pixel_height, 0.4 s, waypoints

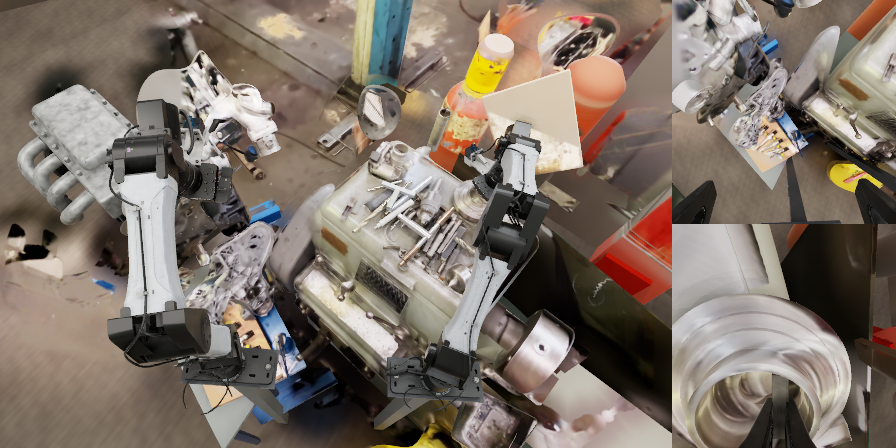R 426 883 640, 6 98 21, 88 -15 45, 10. L -252 639 470, 4 90 44, 100 -1 -8, 95. Camera 952, 1 85 52, 100 -1 0

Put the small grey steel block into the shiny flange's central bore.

R486194069500501499512
